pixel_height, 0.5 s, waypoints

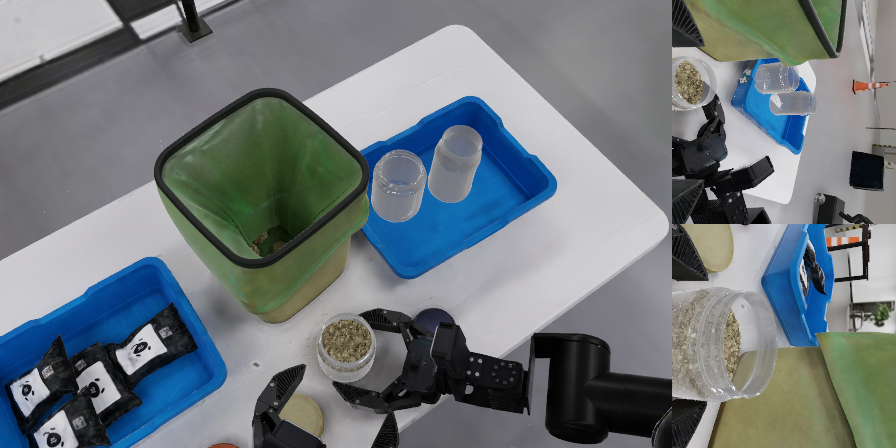R 5 919 286, -91 29 29, 31 1 95, 100. L 17 742 192, 43 41 80, 88 0 -47, 108. Camera 953, 0 88 48, 100 0 0

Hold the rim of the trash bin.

R350352045500500500499 L351384210500500500500
